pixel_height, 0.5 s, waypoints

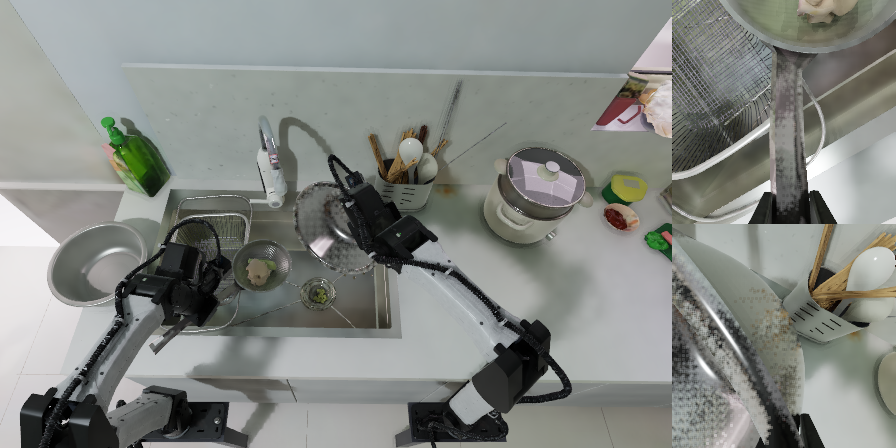R 101 728 471, 8 68 73, 88 -40 27, 13. L -279 893 323, 12 96 24, 83 3 -56, 22. Camera 1217, 2 85 52, 100 -2 0

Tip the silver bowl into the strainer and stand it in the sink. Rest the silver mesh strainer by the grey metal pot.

R367236399438521546487 L160297404497475494478
